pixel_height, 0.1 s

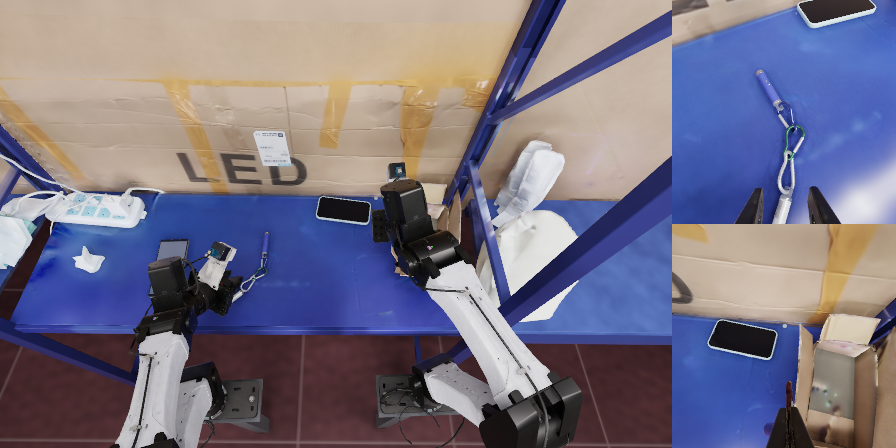R 130 657 440, -1 63 78, 100 -6 7, 3. L -219 799 347, 37 63 68, 88 0 -48, 30. Camera 897, 2 85 53, 100 -2 0

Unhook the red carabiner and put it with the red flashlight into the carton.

R420211236494518505497 L232277102499499499499
